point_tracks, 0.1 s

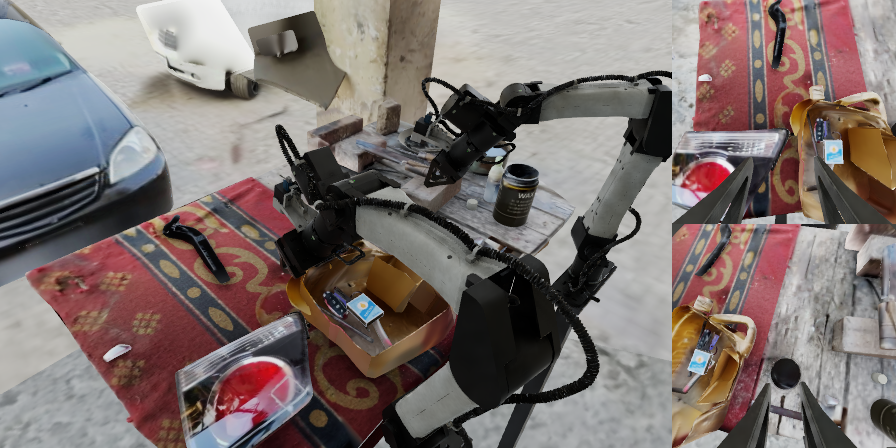R 213 -100 1016, -50 47 72, 52 -50 69, 30. L -61 60 791, -39 39 83, 76 -37 53, 62. Camera 758, 0 -80 -60
0: (470.4, 147.0, 0.929)
1: (427.5, 184.1, 0.999)
2: (435.9, 174.3, 1.033)
10: (326.4, 232.6, 0.692)
11: (319.0, 249.3, 0.813)
12: (281.0, 268.6, 0.770)

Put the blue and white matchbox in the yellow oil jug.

0: (470.5, 147.0, 0.929)
1: (427.5, 184.0, 0.998)
2: (435.8, 174.3, 1.033)
10: (323.7, 232.1, 0.696)
11: (319.0, 248.0, 0.818)
12: (280.1, 267.3, 0.777)
